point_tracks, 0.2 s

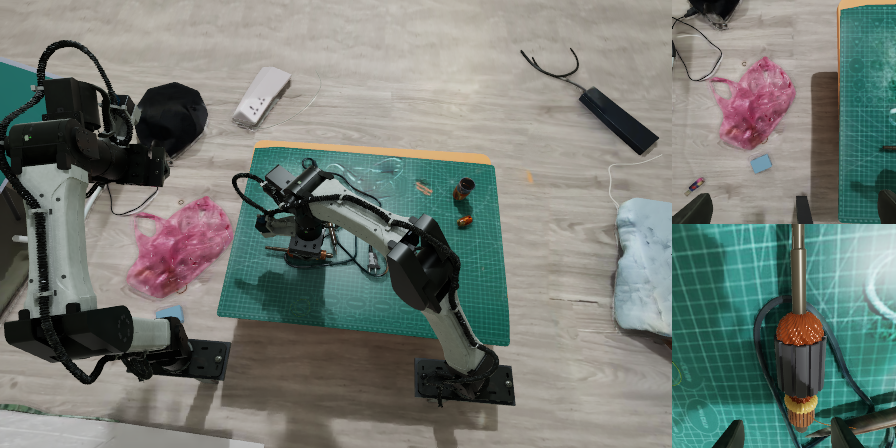R -63 54 950, -7 49 87, 16 -85 49, 50. L -364 -101 768, 2 0 100, 100 6 -2, 94. Camera 942, 2 -46 -89
0: (309.0, 221.7, 0.846)
1: (305.5, 261.3, 0.933)
2: (311.5, 234.4, 0.968)
10: (101.8, 159.7, 0.648)
11: (170.1, 171.3, 0.767)
12: (109.2, 168.0, 0.769)

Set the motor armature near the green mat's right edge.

0: (308.5, 221.2, 0.854)
1: (305.3, 258.9, 0.945)
2: (310.4, 232.3, 0.977)
